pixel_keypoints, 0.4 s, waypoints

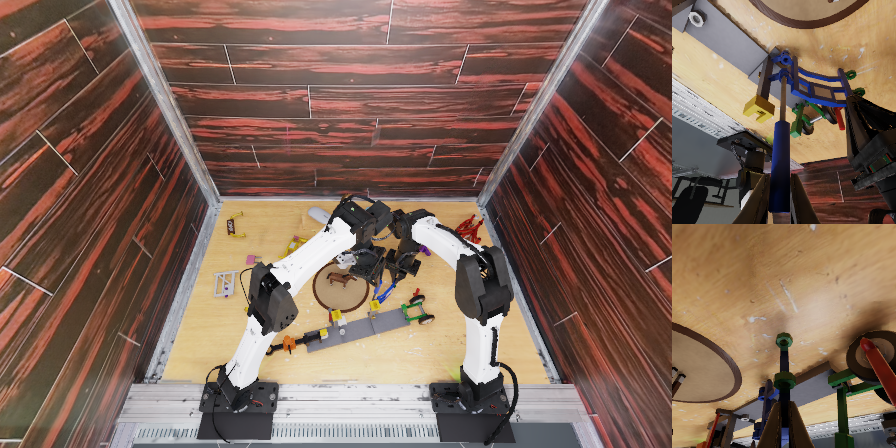R 191 177 911, -13 77 62, 87 38 -30, 8. L 110 156 783, 36 74 57, 51 -67 55, 13. Camera 911, 0 -62 -78

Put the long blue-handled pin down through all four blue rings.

R570542500556580498562584501 L527540500541580496538588505
